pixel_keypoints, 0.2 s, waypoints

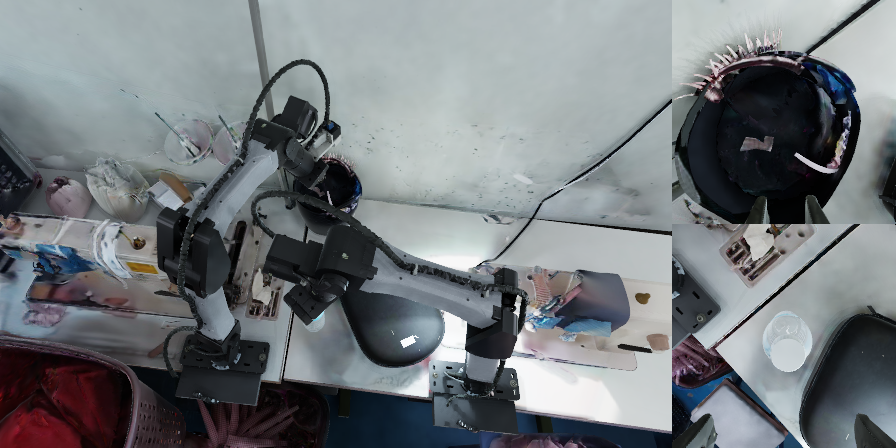R -38 136 740, -18 34 92, 71 -60 36, 79. L -43 -114 914, 34 17 92, 71 59 -37, 23. Camera 946, 2 -51 -86

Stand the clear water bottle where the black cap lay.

R493585488460630488501575492 L459402492489435492474418495
